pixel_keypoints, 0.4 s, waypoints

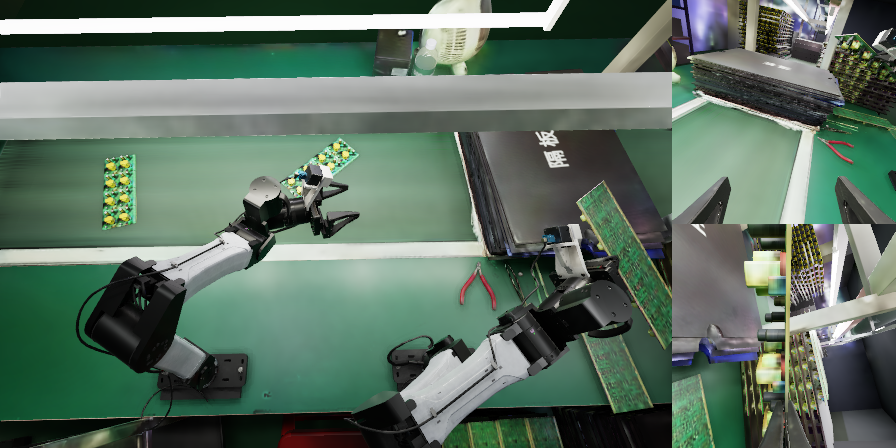R 487 68 589, 81 -46 37, 31 -20 -93, 3. L 26 -49 722, 96 -20 20, 28 79 -55, 78. Camera 859, 0 -40 -92

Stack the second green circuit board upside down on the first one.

R765674562809659529820660537 L458482500519495497506440503
